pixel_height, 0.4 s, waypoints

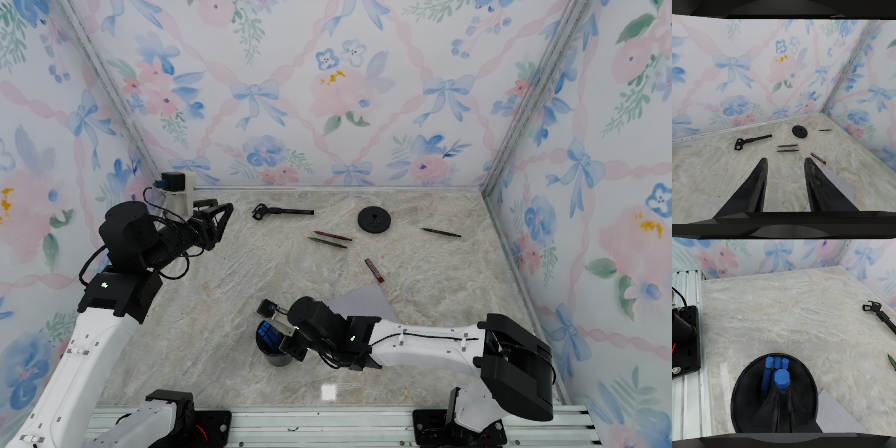R -121 739 301, -71 59 37, 38 -12 92, 9. L -225 512 458, 49 17 85, 87 -21 -46, 40. Camera 888, 1 78 63, 100 -1 0

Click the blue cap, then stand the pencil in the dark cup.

R281331132498500495491 L220207376499499499501
